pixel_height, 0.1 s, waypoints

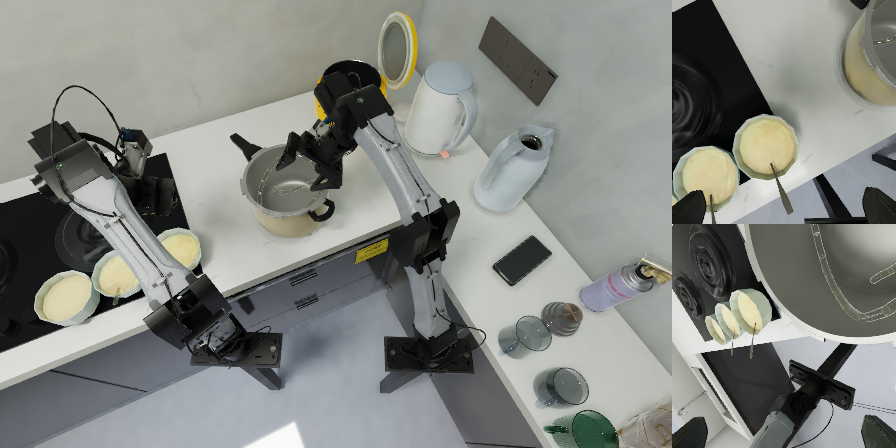R -67 650 481, -65 75 -12, 76 64 -11, 91. L -350 619 400, 2 88 47, 100 1 -5, 92. Camera 934, 2 87 49, 100 -2 0

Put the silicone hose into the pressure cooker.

done
